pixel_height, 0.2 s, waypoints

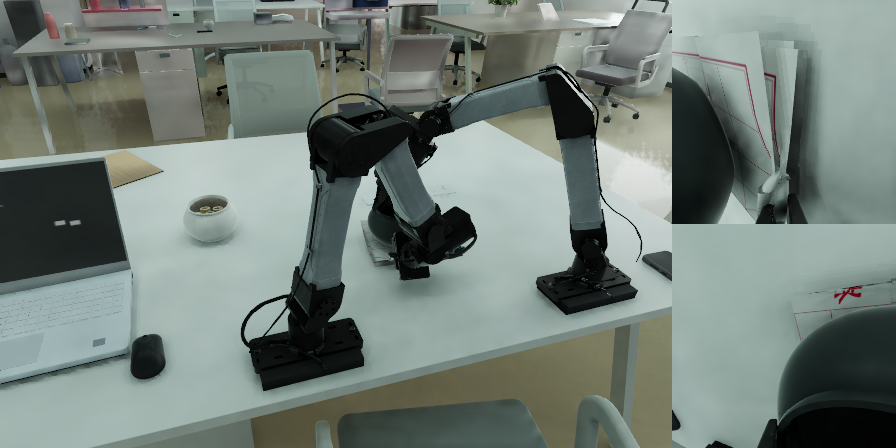R 103 515 908, -46 89 0, 88 46 4, 8. L 152 604 824, -17 65 74, 12 76 -64, 9. Camera 631, 0 53 85, 100 -1 0

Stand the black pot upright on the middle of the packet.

R379213100499499498492 L399259026500500499491
